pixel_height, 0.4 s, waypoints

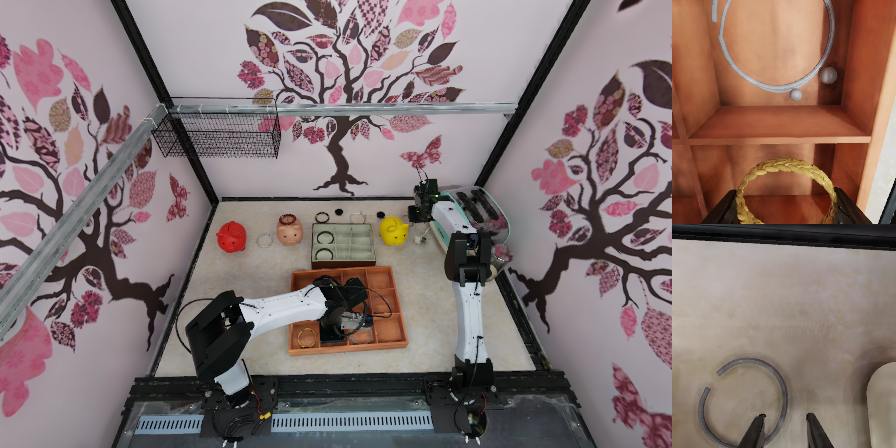R 335 848 740, 0 86 51, 100 -4 6, 26. L -5 828 269, 5 100 0, 5 0 -100, 56. Camera 883, 0 77 64, 100 0 0

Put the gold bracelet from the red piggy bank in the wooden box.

R416219023498503501499 L332333036502500502459
